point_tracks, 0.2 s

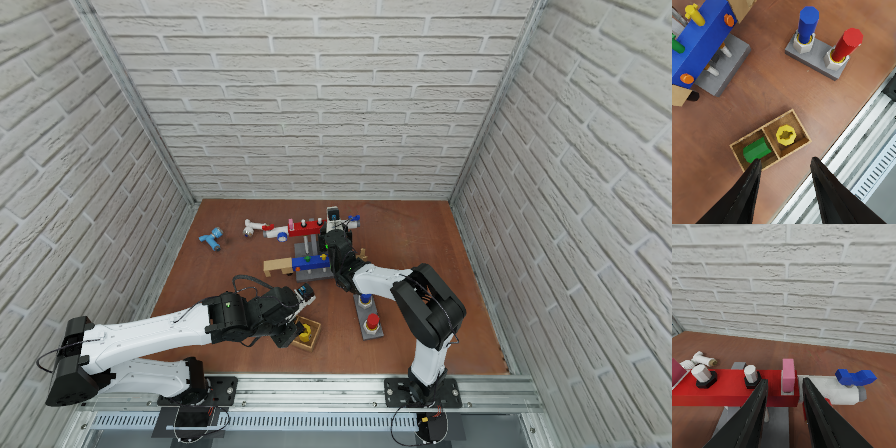R -13 1 909, -14 -62 77, 99 -12 8, 34. L -110 264 747, 38 30 87, 65 59 -48, 49. Camera 889, 0 -64 -77
0: (337.2, 249.7, 0.816)
1: (323.7, 225.3, 0.907)
2: (340.2, 223.3, 0.911)
10: (268.5, 322.6, 0.642)
11: (302.5, 332.3, 0.730)
12: (287.6, 312.9, 0.764)

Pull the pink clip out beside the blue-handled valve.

0: (337.3, 245.9, 0.825)
1: (323.4, 221.6, 0.913)
2: (339.7, 219.6, 0.918)
10: (268.6, 322.6, 0.642)
11: (302.7, 332.5, 0.730)
12: (287.6, 312.6, 0.764)
